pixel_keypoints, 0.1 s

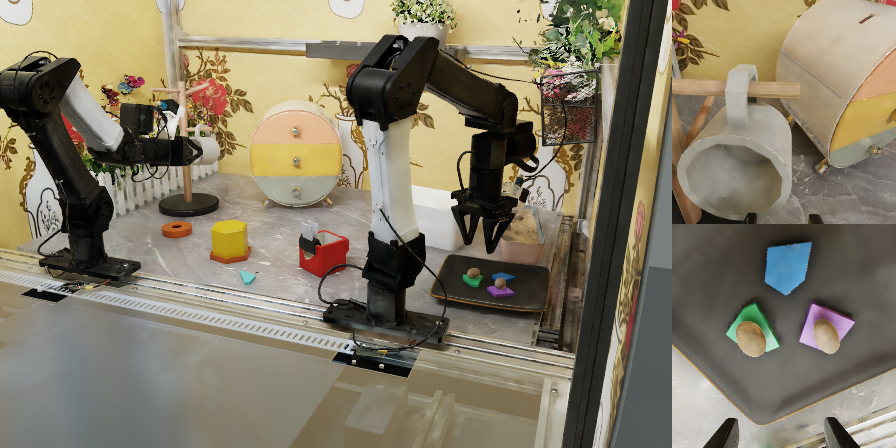R 260 32 1142, -1 94 33, 63 27 -73, 50. L -336 -170 1497, 50 -8 86, 86 4 -50, 26. Camera 528, 0 -94 -34

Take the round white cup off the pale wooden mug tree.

R648431506629520502655533510 L324391505370392503353392505
